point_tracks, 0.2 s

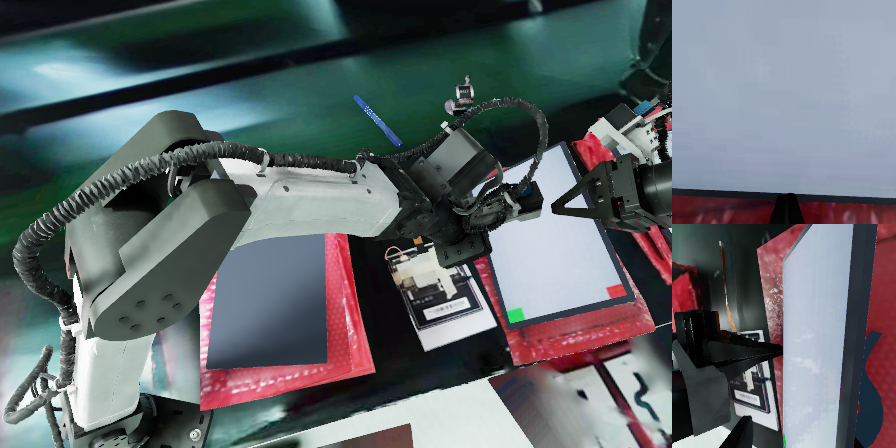R 303 -17 507, -58 22 79, 81 21 54, 42. L 216 26 588, 68 27 68, 12 87 -47, 0. Camera 564, -8 -47 -88
0: (690.2, 182.7, 0.412)
1: (558.5, 204.8, 0.490)
2: (581.9, 215.8, 0.523)
10: (439.1, 218.5, 0.507)
11: (481.6, 247.1, 0.584)
12: (477.7, 235.2, 0.593)

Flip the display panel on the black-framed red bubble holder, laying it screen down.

0: (692.1, 181.4, 0.404)
1: (557.9, 204.6, 0.482)
2: (582.4, 215.9, 0.515)
10: (437.6, 218.3, 0.501)
11: (480.9, 248.6, 0.577)
12: (477.1, 236.5, 0.586)
